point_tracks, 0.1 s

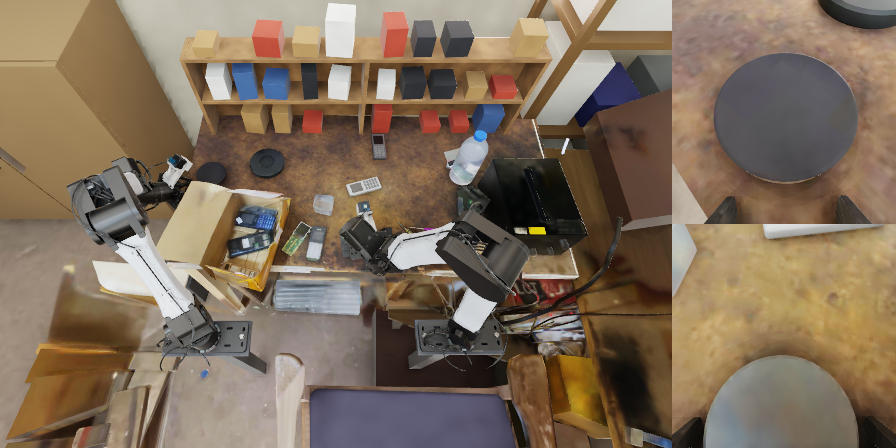R 78 36 1004, -8 -22 97, 99 -13 6, 95. L -435 -112 1082, 53 -21 82, 73 60 -32, 60. Camera 918, 0 -47 -88
0: (371.2, 248.7, 0.888)
1: (343.6, 239.3, 1.001)
2: (383.3, 234.0, 1.007)
10: (157.3, 192.8, 0.984)
11: (202.3, 194.9, 1.070)
12: (186.7, 180.1, 1.095)

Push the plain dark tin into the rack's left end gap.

0: (370.6, 248.5, 0.889)
1: (342.8, 238.8, 1.002)
2: (382.3, 233.4, 1.009)
10: (162.9, 190.8, 0.994)
11: (206.9, 193.4, 1.081)
12: (191.1, 179.2, 1.107)
